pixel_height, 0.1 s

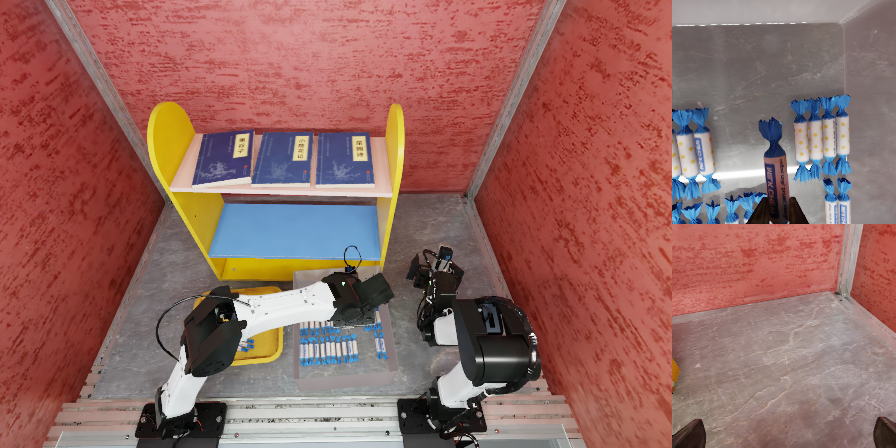R 275 772 494, 20 23 95, 98 5 -22, 93. L 49 808 346, 15 94 30, 99 -16 1, 12. Camera 887, -1 77 63, 100 1 0

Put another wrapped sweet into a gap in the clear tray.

R433261115500500500500 L358318052500494501495
